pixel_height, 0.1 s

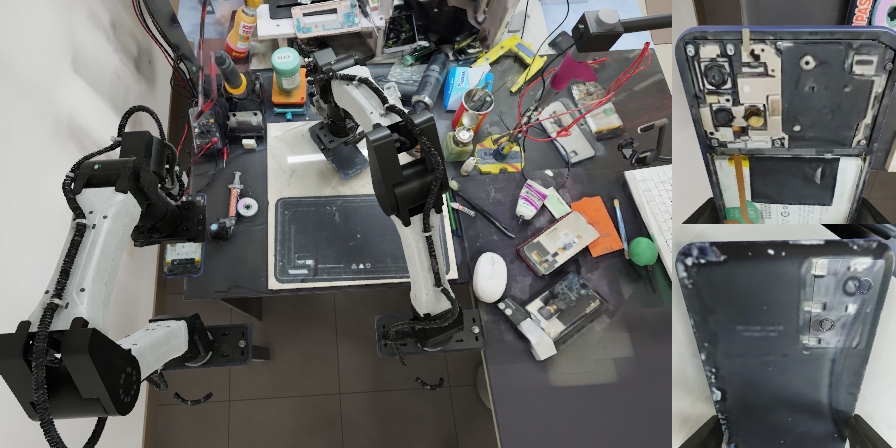R 6 833 463, 0 100 -2, 84 1 55, 72. L -291 732 223, 1 100 -1, 100 -1 6, 74. Camera 864, -1 95 32, 100 1 0

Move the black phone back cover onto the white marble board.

R342150015501500499484 L184236131500500500482
